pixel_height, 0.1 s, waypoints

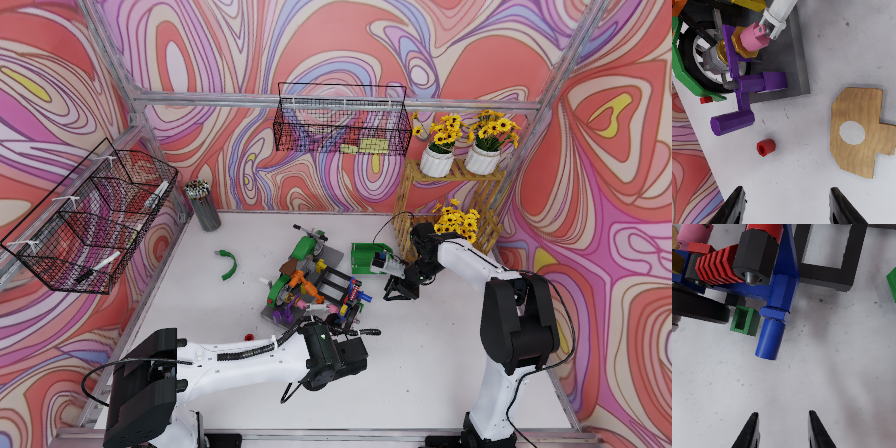R 166 733 444, -55 84 -2, 23 18 96, 28. L -88 699 283, -35 74 57, 57 65 -50, 50. Camera 818, 2 72 70, 100 -2 0

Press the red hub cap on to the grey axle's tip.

R388293086499500500499 L275346108490476470498
